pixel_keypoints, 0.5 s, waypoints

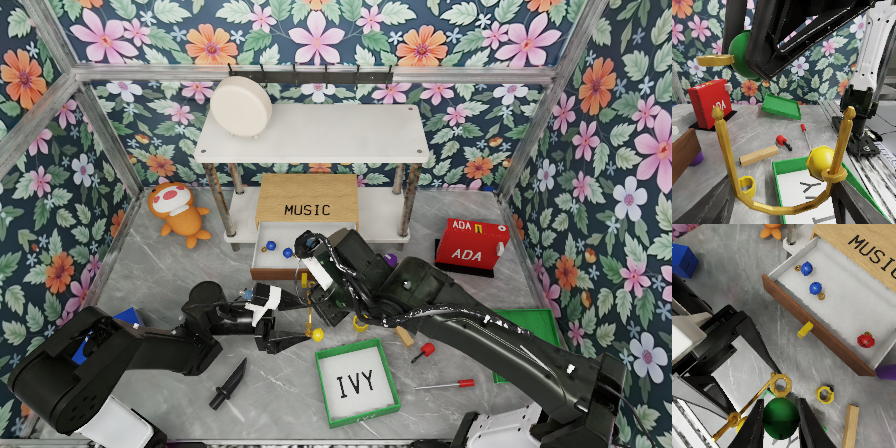R -28 123 704, -47 14 87, 70 -55 46, 25. L -60 187 756, 100 0 1, 0 77 -64, 68. Camera 883, 1 -64 -76

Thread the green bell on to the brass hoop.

R513605507473611507486593501 L408643500468671505470617495
